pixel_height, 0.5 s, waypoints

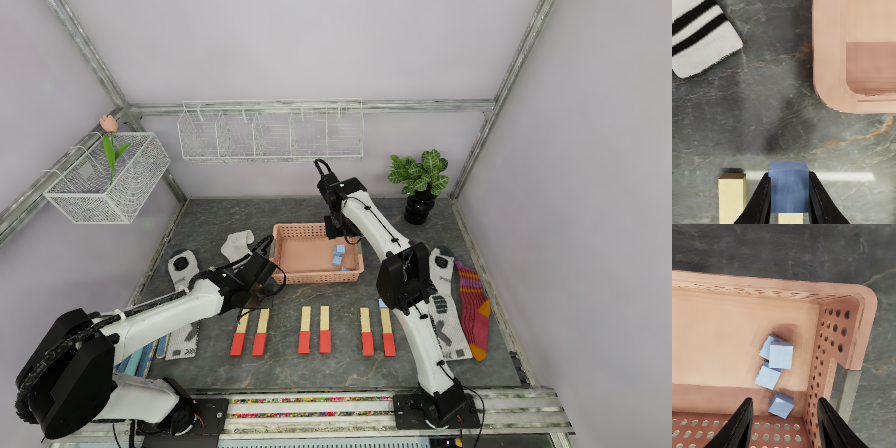R 16 677 508, 0 98 20, 99 -3 13, 48. L -222 732 326, -2 92 38, 100 1 1, 26. Camera 790, 0 77 64, 100 0 0

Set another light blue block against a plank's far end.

R341237098500501498499 L262297059501501497474
